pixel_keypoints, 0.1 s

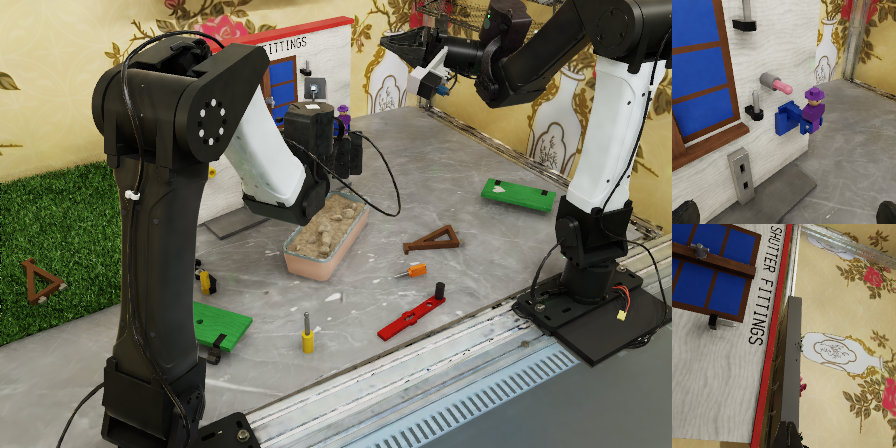R 86 -302 888, -98 -18 1, 10 -60 -79, 0. L -26 -138 873, 5 -45 89, 100 3 -5, 92. Camera 545, 0 -83 -56

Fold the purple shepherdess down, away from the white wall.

R616274531546273543547253542 L478413500518376500451373500
